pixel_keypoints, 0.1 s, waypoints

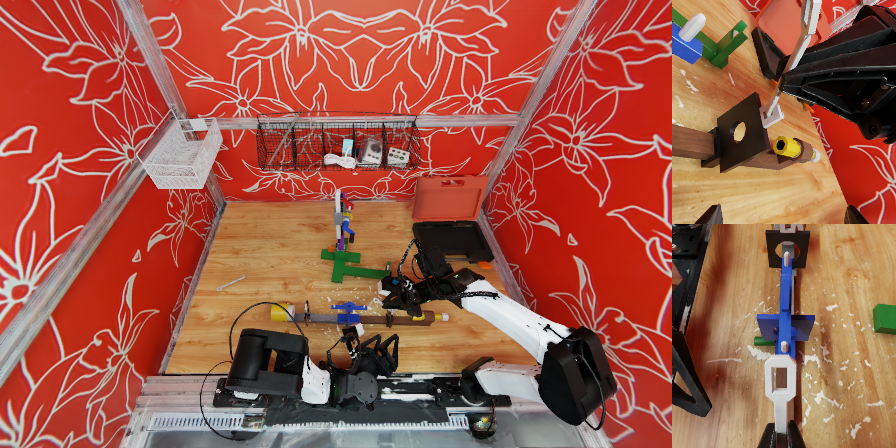R 145 232 784, -74 43 51, 1 -76 65, 5. L 139 321 755, 59 -51 63, 55 -32 -77, 68. Camera 881, -1 -65 -76

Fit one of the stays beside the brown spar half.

R587602500550624503549616496 L527727500562672496538672504
